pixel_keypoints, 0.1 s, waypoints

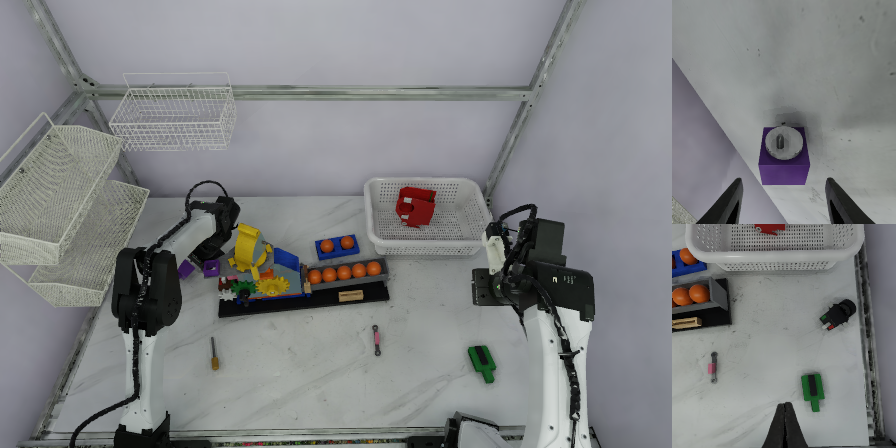R 291 124 719, -2 17 99, 100 0 2, 0. L -394 103 992, -62 45 65, 70 69 19, 57. Camera 891, 1 -65 -76

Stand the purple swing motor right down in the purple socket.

R676593500641593500651593500 L374530501366570499347545501
